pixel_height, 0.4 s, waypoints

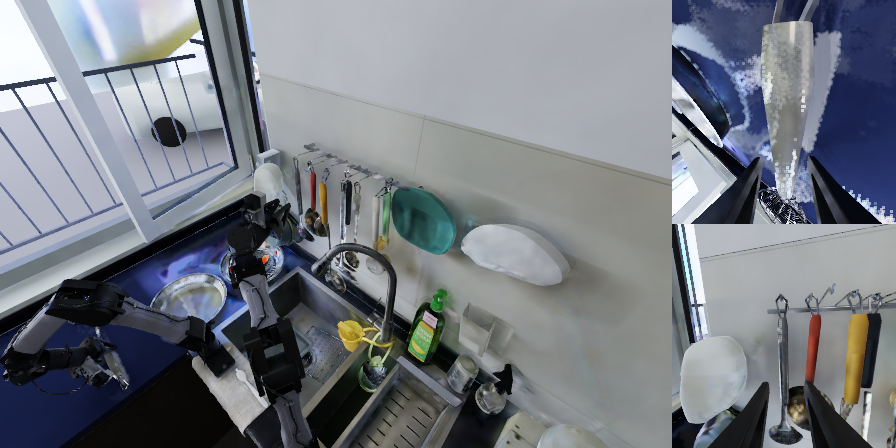R -159 505 703, 52 -29 80, 84 2 -54, 39. L -749 949 494, 22 83 52, -60 53 -60, 50. Camera 984, 0 63 77, 100 1 0

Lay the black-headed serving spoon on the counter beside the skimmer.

R281205480500500500499 L106353038503499502501
